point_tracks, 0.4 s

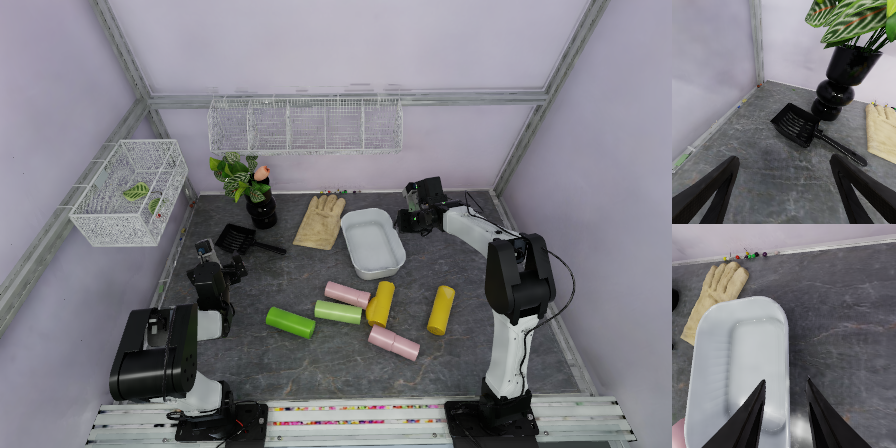R 201 2 997, -32 12 94, 95 2 32, 36. L -330 99 905, -27 -51 82, 95 -30 13, 92. Camera 872, 0 -64 -77
0: (423.0, 219.4, 0.884)
1: (392.8, 224.3, 0.988)
2: (408.6, 224.8, 1.006)
10: (217.5, 287.8, 0.806)
11: (238.4, 253.1, 0.912)
12: (198.8, 265.5, 0.897)

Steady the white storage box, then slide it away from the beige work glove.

0: (418.6, 221.1, 0.902)
1: (390.0, 225.1, 1.007)
2: (404.3, 225.4, 1.023)
